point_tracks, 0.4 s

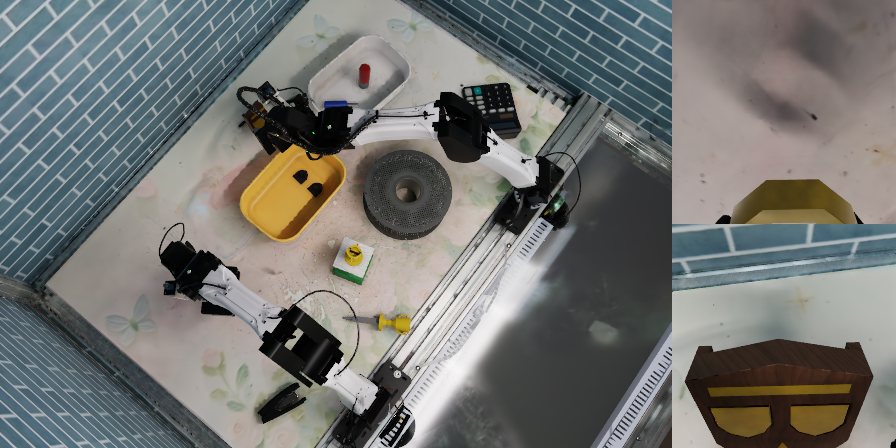R -143 -239 1428, -54 -36 76, 71 -67 19, 93. L -235 159 1364, 3 29 96, 6 -96 28, 49. Camera 1417, 0 -27 -96
0: (299.0, 131.6, 1.336)
1: (254.4, 134.8, 1.417)
2: (290.9, 102.8, 1.438)
10: (215.8, 287.0, 1.249)
11: (229.2, 281.8, 1.374)
12: (225.8, 313.5, 1.354)

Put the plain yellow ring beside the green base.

0: (307.3, 135.0, 1.304)
1: (264.5, 139.8, 1.392)
2: (302.5, 107.2, 1.411)
10: (241.7, 271.5, 1.244)
11: (249.6, 275.3, 1.363)
12: (248.5, 287.7, 1.356)
